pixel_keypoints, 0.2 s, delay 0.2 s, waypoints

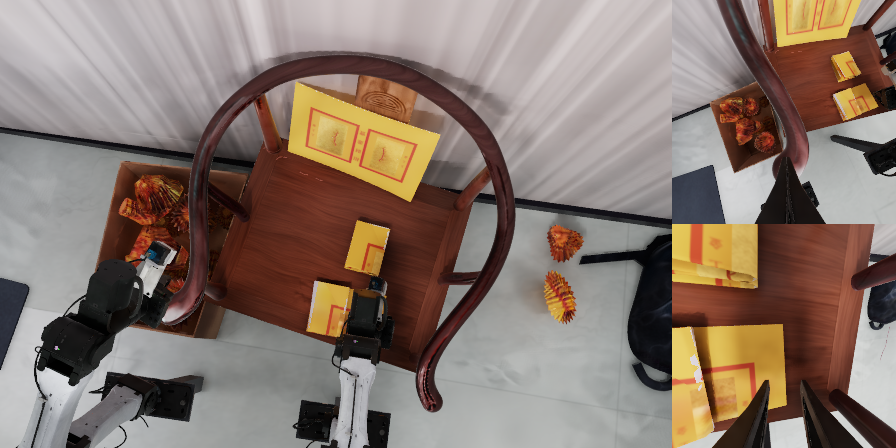R 99 225 1304, 29 -6 95, 94 17 -28, 34. L -319 107 1055, 28 -28 92, 85 51 -11, 0. Camera 1374, 0 -21 -98

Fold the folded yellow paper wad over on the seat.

R533663515535640513554646514 L290624500335589500327581500
